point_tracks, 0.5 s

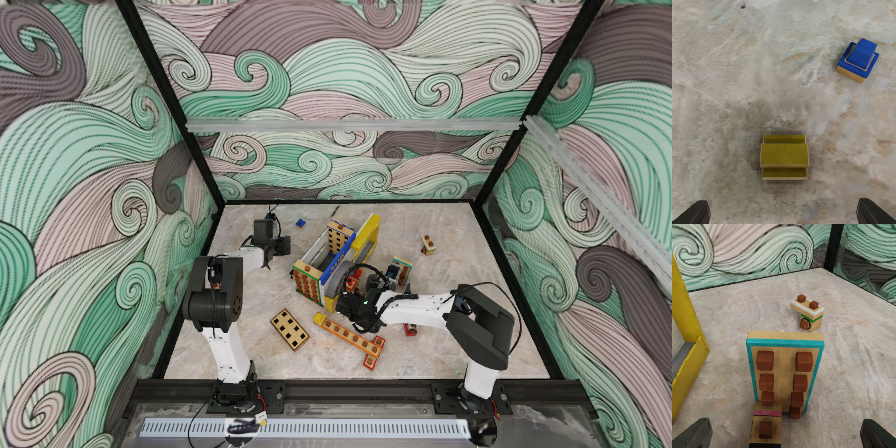R 181 176 836, 50 -44 75, 86 35 -37, 85. L -227 70 1017, 0 -8 100, 100 0 0, 83. Camera 876, -1 -65 -76
0: (379.5, 306.4, 0.747)
1: (378.6, 273.5, 0.856)
2: (410.4, 287.9, 0.817)
10: (267.8, 248.0, 0.897)
11: (289.6, 242.6, 1.016)
12: (262.4, 242.6, 1.017)

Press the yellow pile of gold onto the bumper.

0: (379.3, 306.0, 0.743)
1: (378.3, 272.0, 0.850)
2: (410.4, 286.7, 0.812)
10: (270.5, 246.7, 0.927)
11: (291.4, 241.7, 1.047)
12: (264.9, 241.6, 1.047)
